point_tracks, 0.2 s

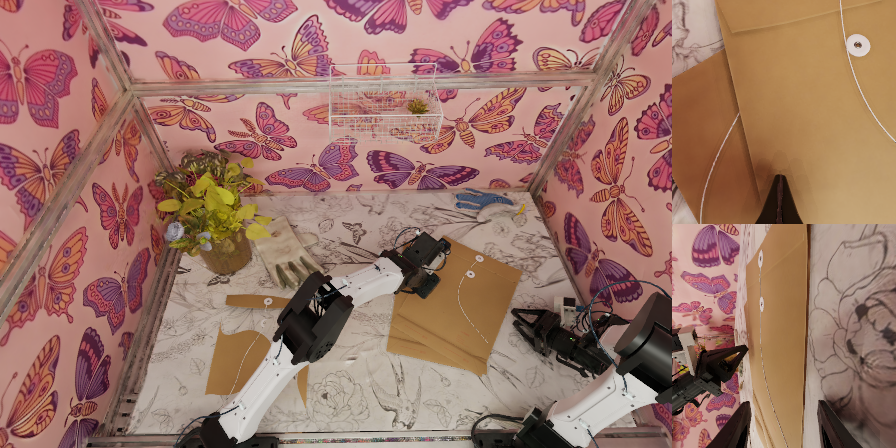R 454 237 920, -59 -30 75, 36 74 57, 49. L 238 149 1000, 44 22 87, 66 59 -48, 0. Camera 904, -2 -63 -78
0: (569.4, 345.3, 0.830)
1: (517.1, 310.7, 0.900)
2: (519.3, 326.9, 0.940)
10: (412.4, 274.7, 0.895)
11: (426.7, 281.6, 0.995)
12: (421.0, 276.8, 1.004)

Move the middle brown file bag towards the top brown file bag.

0: (566.0, 348.1, 0.833)
1: (514.4, 312.8, 0.901)
2: (515.5, 329.5, 0.942)
10: (410.5, 278.6, 0.905)
11: (424.2, 285.5, 1.005)
12: (418.6, 280.7, 1.015)
